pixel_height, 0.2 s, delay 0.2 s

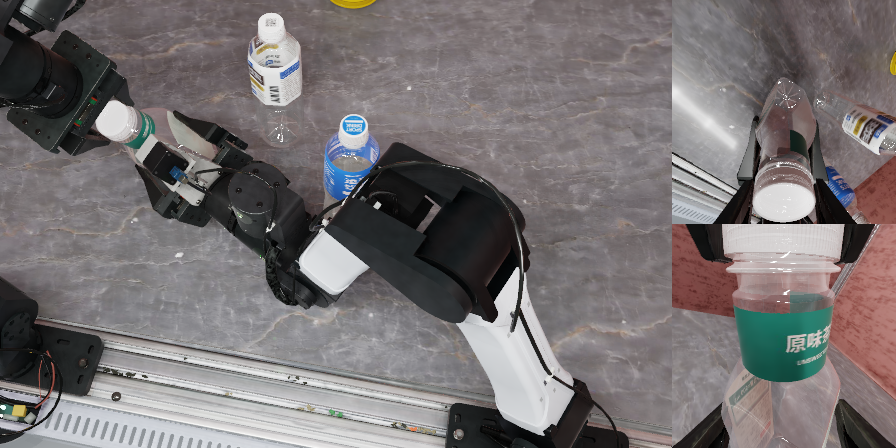R -196 725 459, -75 2 66, 60 -42 69, 68. L -231 633 434, 27 92 28, 58 -39 72, 40. Camera 847, 1 90 44, 100 -1 0

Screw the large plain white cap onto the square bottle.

R166142128501501502476 L116122201498506501497
